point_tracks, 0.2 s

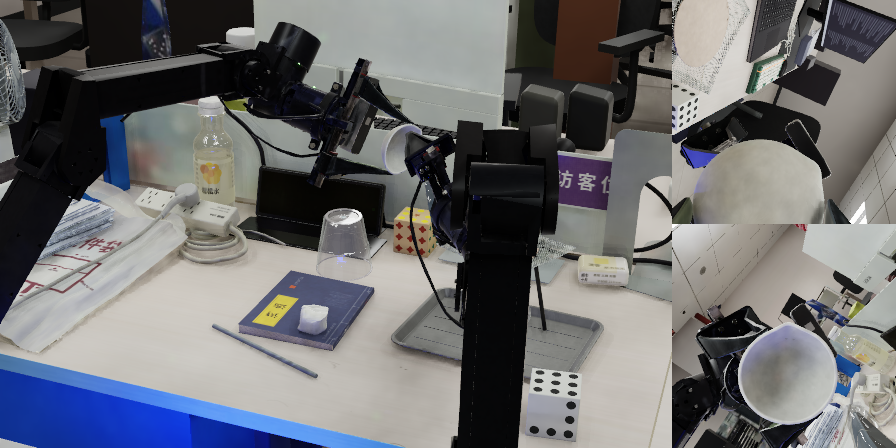R 102 -72 1285, -39 -61 69, 33 61 72, 87. L 72 -97 1335, 89 40 -22, 38 -91 -15, 65. Camera 699, 0 -92 -39
0: (469.1, 225.7, 1.202)
1: (409.2, 133.9, 1.246)
2: (433.4, 192.1, 1.324)
10: (308.1, 109.0, 1.361)
11: (406.9, 113.7, 1.329)
12: (380.7, 177.0, 1.342)

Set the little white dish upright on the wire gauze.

0: (469.1, 225.5, 1.202)
1: (409.1, 133.6, 1.246)
2: (433.5, 191.9, 1.324)
10: (306.4, 104.2, 1.357)
11: (404.4, 109.1, 1.322)
12: (381.2, 168.7, 1.335)
